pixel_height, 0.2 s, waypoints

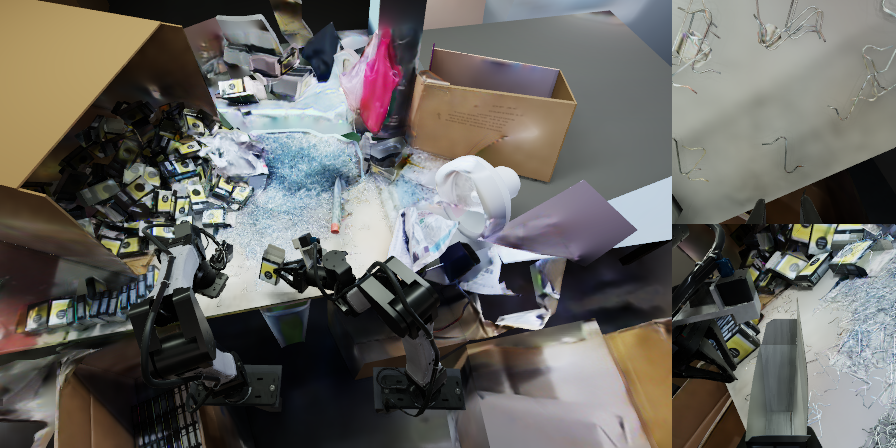R -142 886 381, -94 18 27, 33 63 71, 22. L -321 920 328, 1 100 -2, 94 -2 -35, 16. Camera 978, 1 86 51, 100 -1 0

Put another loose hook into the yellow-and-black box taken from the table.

R280269092500500500497 L215293052500501499501
